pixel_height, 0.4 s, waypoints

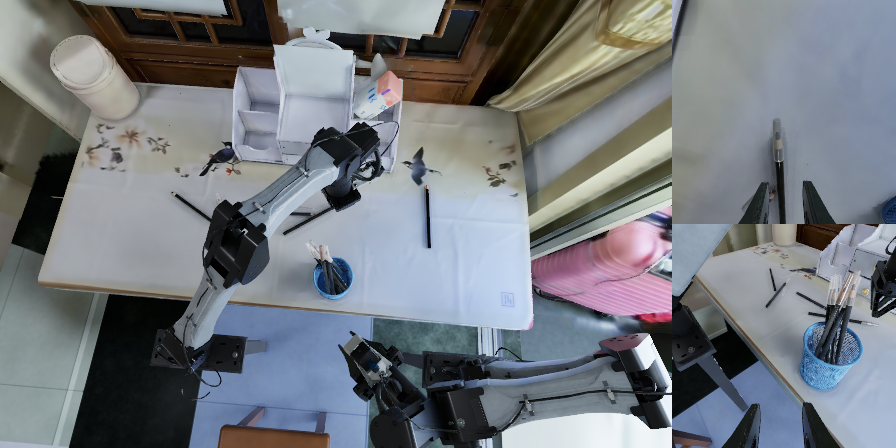R 27 718 -7, -64 42 64, 71 -1 71, 30. L 7 828 322, 1 100 -1, 49 -2 -87, 25. Camera 885, 0 95 30, 100 0 0

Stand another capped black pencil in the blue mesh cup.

R349343166500500500499 L338201040501500500501
